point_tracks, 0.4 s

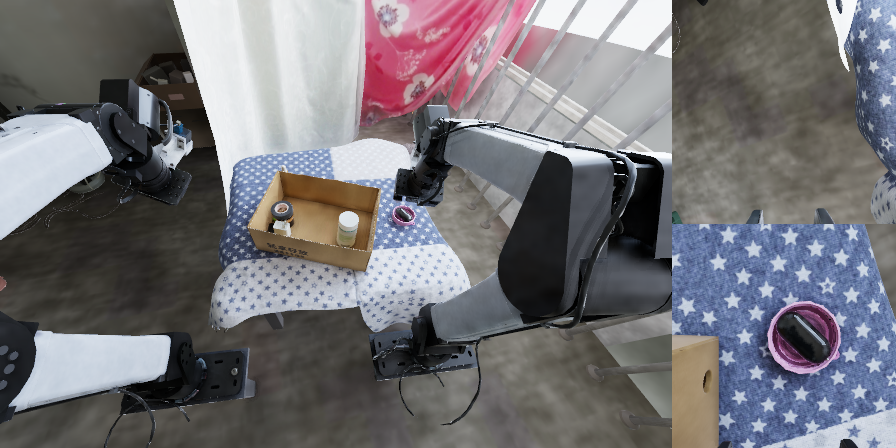R 183 -60 610, 0 30 95, 98 18 -6, 51. L -357 -67 512, -36 18 91, 89 37 28, 27. Camera 580, 4 -59 -80
0: (425.4, 177.1, 0.496)
1: (394.6, 197.7, 0.612)
2: (422.9, 202.6, 0.608)
10: (147.2, 170.6, 0.402)
11: (178.9, 196.9, 0.519)
12: (155.0, 187.9, 0.506)

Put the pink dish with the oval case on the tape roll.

0: (428.6, 190.7, 0.524)
1: (397.9, 202.4, 0.643)
2: (424.6, 204.7, 0.643)
10: (147.1, 170.6, 0.402)
11: (178.8, 197.0, 0.519)
12: (154.9, 188.0, 0.506)
